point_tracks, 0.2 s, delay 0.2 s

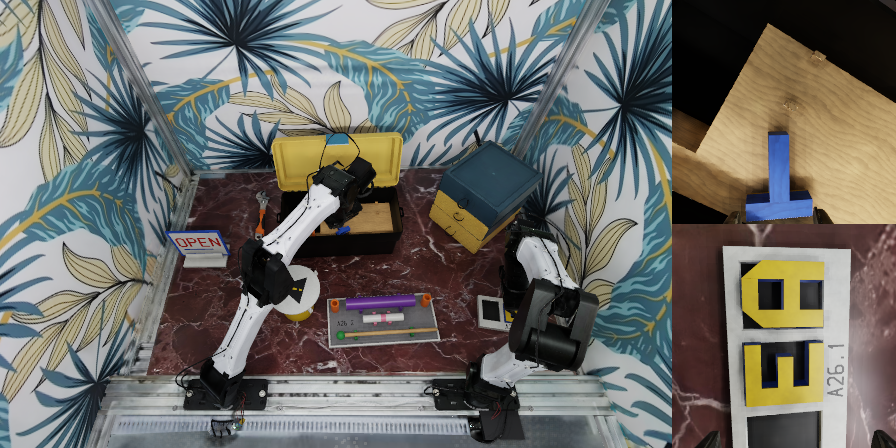R 463 200 928, 29 69 67, -17 72 -67, 72. L 6 -19 1004, -5 24 97, 84 -52 18, 32. Camera 974, -2 -56 -83
0: (517.0, 273.7, 0.848)
1: (511.7, 286.3, 0.959)
2: (517.7, 317.1, 0.897)
10: (341.2, 204.7, 0.888)
11: (346.1, 212.5, 1.008)
12: (330.4, 222.1, 0.999)

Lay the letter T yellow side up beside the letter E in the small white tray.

0: (517.9, 271.5, 0.843)
1: (512.9, 283.2, 0.955)
2: (518.8, 314.6, 0.894)
10: (341.3, 204.7, 0.888)
11: (346.0, 212.6, 1.008)
12: (330.6, 222.1, 0.999)
